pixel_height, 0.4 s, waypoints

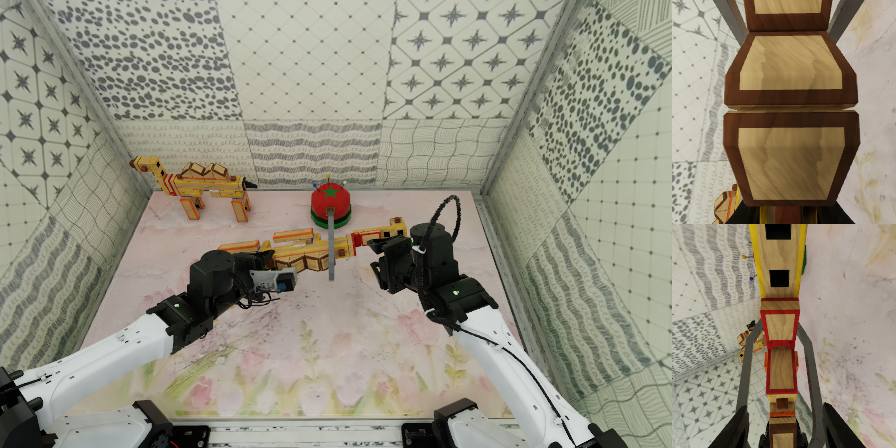R 80 619 422, -52 51 69, 15 84 -51, 51. L -149 661 435, 48 38 79, 14 86 -50, 31. Camera 869, 0 77 63, 100 0 0

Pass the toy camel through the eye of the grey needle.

R366250245502501502501 L278258211500499500469
